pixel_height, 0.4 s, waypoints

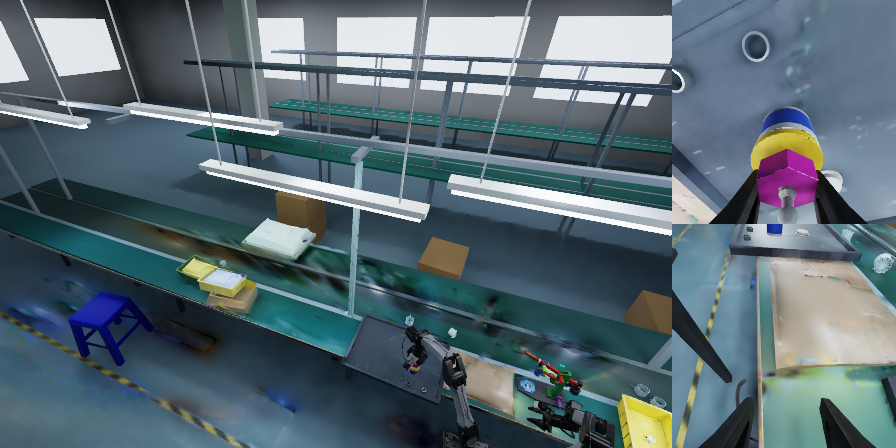R 990 1679 823, -70 49 51, 52 -14 85, 53. L 460 1662 1100, 1 100 2, -69 -1 72, 40. Camera 1754, 0 54 84, 100 0 0

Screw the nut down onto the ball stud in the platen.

R530414075500500500501 L415363092500500500512
